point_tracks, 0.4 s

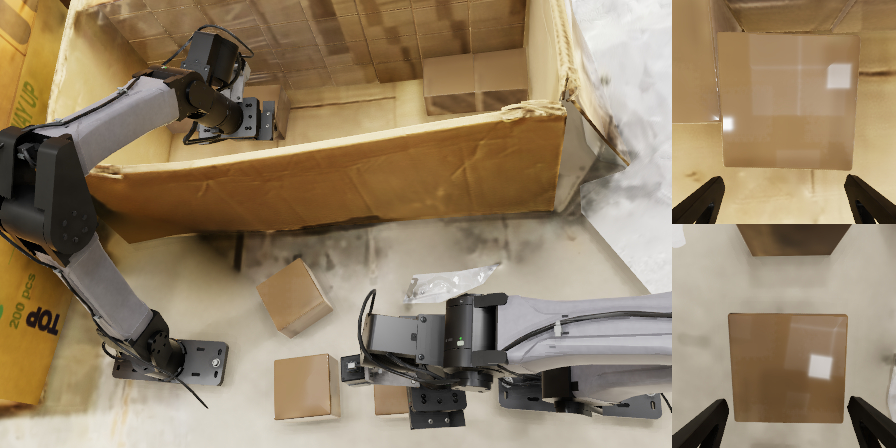R 114 208 754, -8 42 91, -5 -91 41, 91. L -155 -168 1007, 26 7 96, 96 -1 -27, 92. Camera 853, -25 -39 -88
0: (442.6, 360.5, 0.645)
1: (425.0, 421.3, 0.731)
2: (416.1, 336.9, 0.777)
10: (218.9, 113.2, 0.891)
11: (279.0, 129.0, 0.992)
12: (221.8, 132.2, 1.021)

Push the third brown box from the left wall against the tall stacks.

0: (442.1, 360.4, 0.645)
1: (424.4, 421.3, 0.730)
2: (415.5, 336.6, 0.777)
10: (216.9, 113.1, 0.881)
11: (277.8, 129.1, 0.981)
12: (219.8, 132.6, 1.011)
